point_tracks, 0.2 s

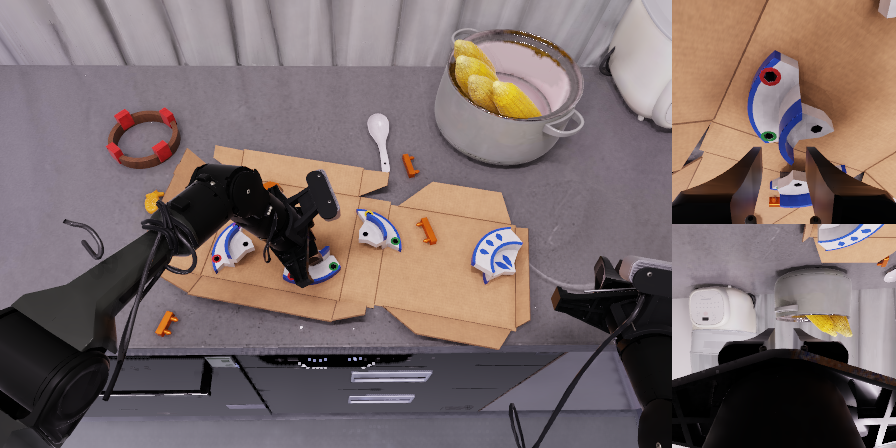R 337 56 566, 17 -56 81, -98 -16 10, 17. L -40 39 728, 39 35 85, -32 -81 49, 32. Camera 711, 0 -52 -85
0: (649.2, 346.7, 0.469)
1: (628.1, 272.9, 0.564)
2: (596.9, 267.7, 0.567)
10: (271.5, 221.5, 0.626)
11: (305.9, 235.2, 0.741)
12: (315.5, 263.0, 0.716)

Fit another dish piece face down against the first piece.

0: (649.1, 346.7, 0.469)
1: (627.7, 272.9, 0.564)
2: (597.2, 267.8, 0.568)
10: (275.1, 226.3, 0.641)
11: (307.6, 239.7, 0.756)
12: (317.2, 266.7, 0.731)
